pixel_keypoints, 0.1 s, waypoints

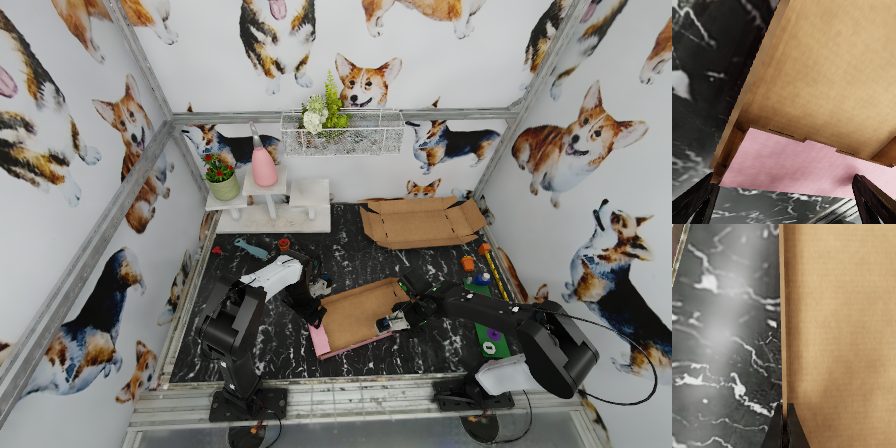R 180 327 849, -41 65 64, -32 -76 57, 2. L -90 292 869, 12 79 60, 72 34 -60, 91. Camera 895, 0 -65 -76

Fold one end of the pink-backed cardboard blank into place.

R583638505564667510562661505 L460596506485636531455617508
